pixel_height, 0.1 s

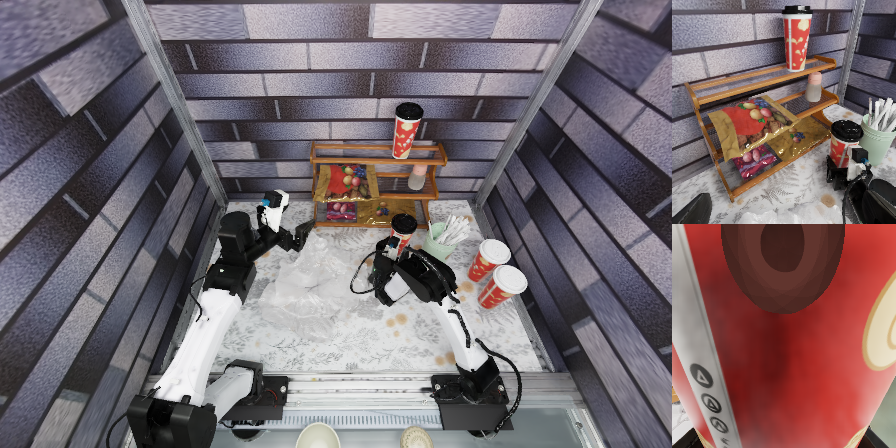R 236 842 597, 54 -1 84, 84 0 -54, 77. L -101 527 464, 61 13 78, 79 0 -61, 95. Camera 899, 0 77 64, 100 0 0

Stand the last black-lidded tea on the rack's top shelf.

R398243057500500500495 L297215371500500500500
